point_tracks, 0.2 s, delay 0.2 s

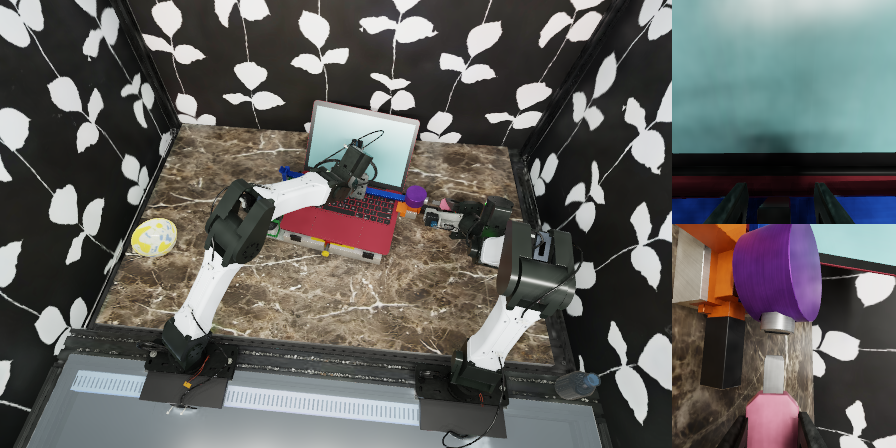R 309 -47 1027, -28 -49 83, 13 -87 -47, 29. L 46 -125 1067, 18 -21 96, 96 25 -13, 40. Camera 909, 2 -54 -84
0: (474.6, 228.5, 0.927)
1: (446.6, 214.7, 1.038)
2: (451.6, 198.5, 1.015)
10: (345.2, 184.7, 0.952)
11: (362.2, 182.4, 1.063)
12: (341.9, 177.6, 1.071)

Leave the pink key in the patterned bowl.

0: (474.6, 228.5, 0.927)
1: (448.1, 209.9, 1.031)
2: (450.1, 203.4, 1.022)
10: (334.9, 176.9, 0.893)
11: (354.9, 180.0, 1.004)
12: (333.2, 177.8, 1.016)
